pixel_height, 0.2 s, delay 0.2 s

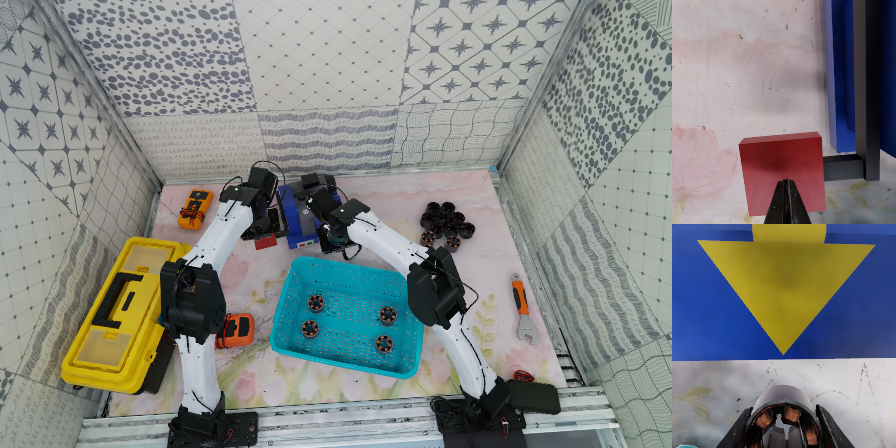R -8 915 551, -5 94 34, 96 -5 28, 42. L -209 880 563, -6 96 29, 98 1 19, 2. Camera 995, -1 83 56, 100 1 0

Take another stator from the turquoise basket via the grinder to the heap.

R336240089502500502489 L263232115500500500499
